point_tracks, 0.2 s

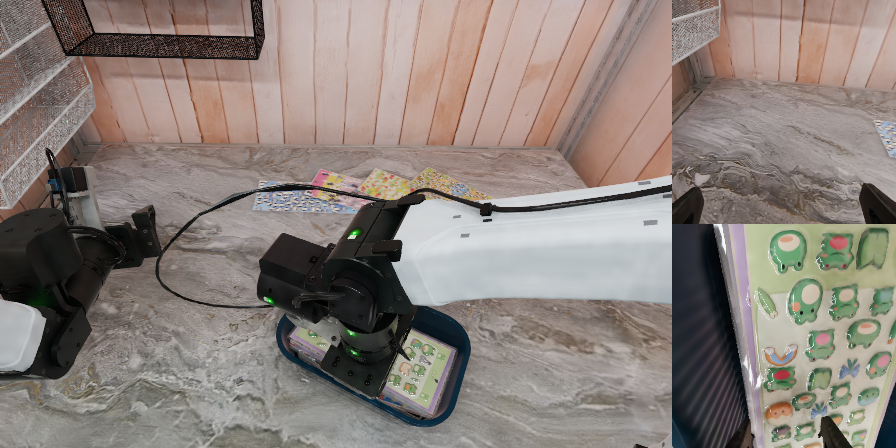R 43 171 492, 9 55 83, 49 -75 45, 39. L -323 -12 579, -12 -55 83, 99 -10 7, 91. Camera 534, 4 -71 -70
0: (367.9, 328.7, 0.392)
1: (359.1, 382.1, 0.478)
2: (380.3, 339.7, 0.505)
10: (84.0, 267.7, 0.480)
11: (156.1, 211.8, 0.583)
12: (78.6, 219.4, 0.575)

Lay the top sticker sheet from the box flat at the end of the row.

0: (369.3, 329.7, 0.407)
1: (363.1, 383.1, 0.492)
2: (382.5, 340.7, 0.519)
10: (84.0, 267.7, 0.480)
11: (156.2, 211.8, 0.583)
12: (78.6, 219.3, 0.575)
